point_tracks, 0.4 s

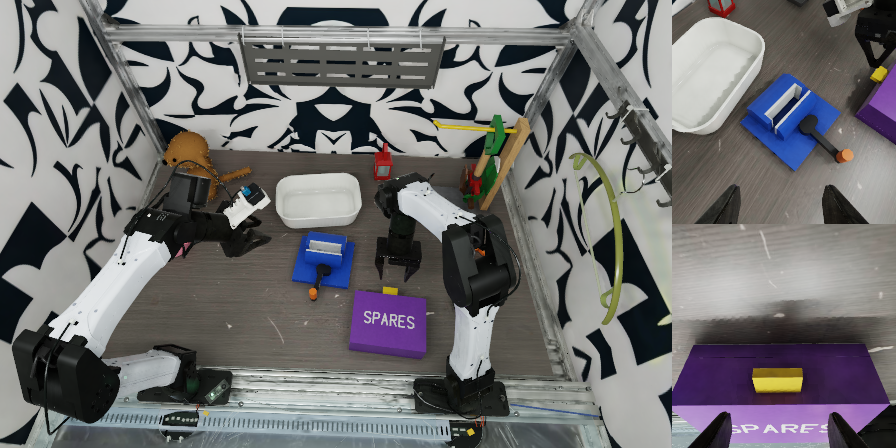R 141 125 923, -4 82 57, 99 11 -8, 55. L -164 15 826, 66 7 75, 49 71 -50, 50. Camera 925, 0 -57 -82
0: (400.8, 235.9, 0.854)
1: (378.5, 273.9, 0.926)
2: (409.6, 277.6, 0.919)
10: (210.4, 227.3, 0.736)
11: (267.0, 242.7, 0.809)
12: (254.2, 219.4, 0.844)

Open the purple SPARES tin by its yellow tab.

0: (398.8, 241.0, 0.866)
1: (375.6, 276.7, 0.940)
2: (406.5, 280.9, 0.935)
10: (210.4, 227.3, 0.737)
11: (267.0, 242.7, 0.809)
12: (254.4, 219.6, 0.844)
